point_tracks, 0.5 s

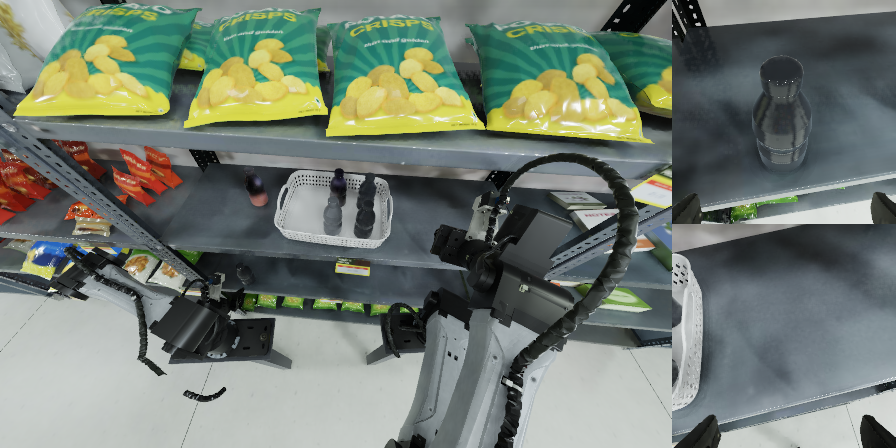R 267 34 476, 17 -23 96, 95 28 -11, 81. L -405 245 827, 20 -37 91, 97 19 -14, 93. Camera 561, 2 -59 -81
0: (482.4, 260.4, 0.362)
1: (433.7, 232.7, 0.482)
2: (479.8, 245.8, 0.471)
10: (207.6, 310.8, 0.718)
11: (244.1, 291.1, 0.819)
12: (217.5, 284.4, 0.834)

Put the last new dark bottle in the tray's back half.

0: (482.5, 260.4, 0.361)
1: (433.6, 232.7, 0.482)
2: (480.0, 245.8, 0.471)
10: (215.6, 299.6, 0.759)
11: (249.0, 282.0, 0.862)
12: (223.0, 276.3, 0.875)
